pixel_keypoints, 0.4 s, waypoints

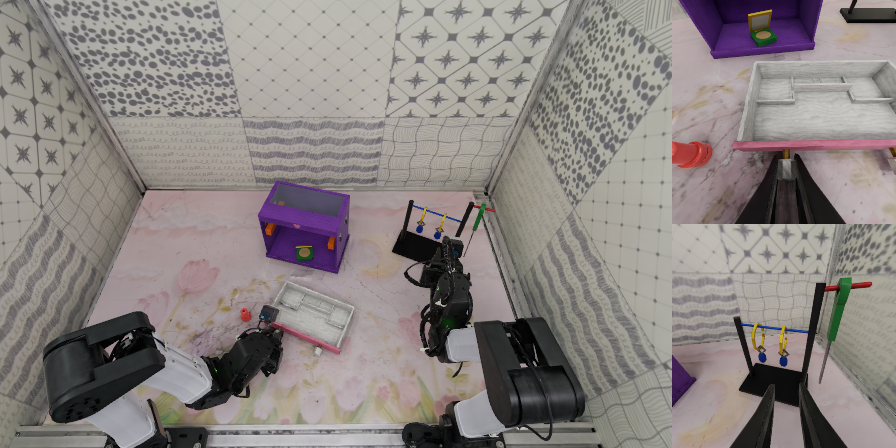R 261 72 878, 22 -67 71, 98 17 -14, 25. L -146 272 891, 32 -21 92, 92 32 -24, 17. Camera 884, 1 -63 -78

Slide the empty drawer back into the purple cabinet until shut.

R607604500597542501619547499 L409689443440649453433645448
